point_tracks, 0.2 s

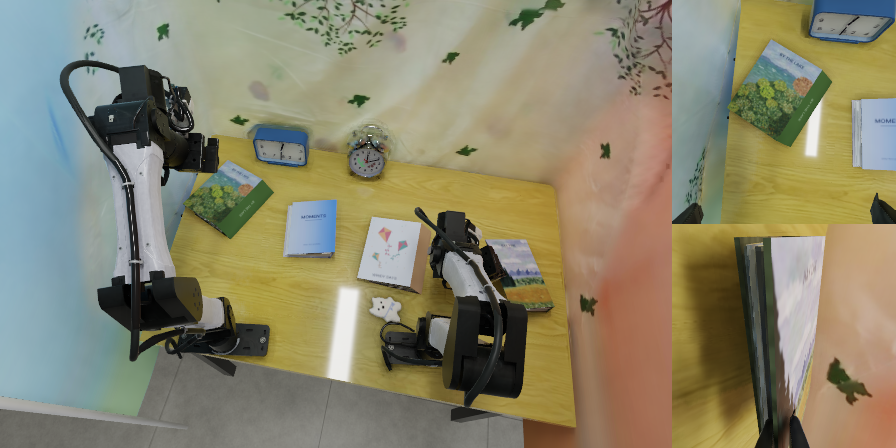R 371 114 930, 83 21 51, 54 -48 -69, 7. L -282 -124 796, 2 3 100, 100 4 -2, 92. Camera 952, 0 -48 -88
0: (463.7, 265.7, 0.869)
1: (494.7, 276.5, 0.939)
2: (504.4, 271.8, 0.920)
10: (164.1, 146.5, 0.676)
11: (219.6, 161.3, 0.795)
12: (162.4, 159.1, 0.797)

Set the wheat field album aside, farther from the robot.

0: (469.0, 254.0, 0.834)
1: (500.0, 264.0, 0.907)
2: (507.7, 260.2, 0.893)
10: (164.1, 146.5, 0.676)
11: (219.6, 161.2, 0.795)
12: (162.4, 159.0, 0.797)
